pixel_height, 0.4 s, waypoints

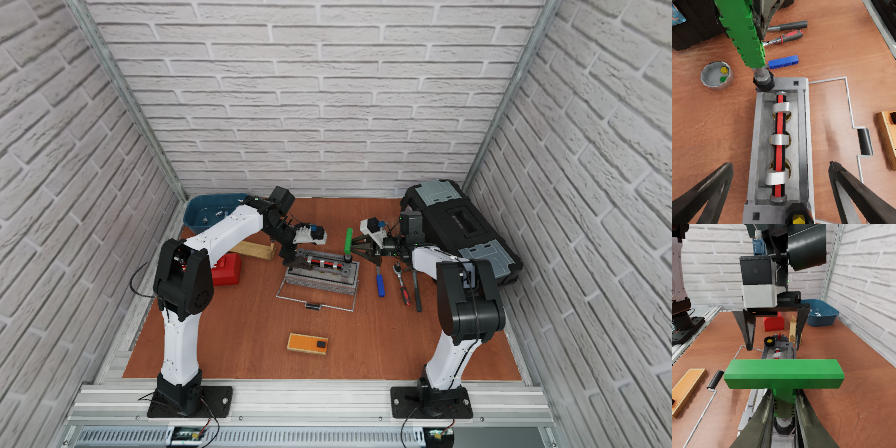R 49 708 499, -97 19 15, 15 -2 99, 19. L -70 748 496, 64 77 -8, -20 6 -98, 82. Camera 886, 0 77 64, 100 -1 0

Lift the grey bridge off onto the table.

R351245180498503500481 L313254128501500501501
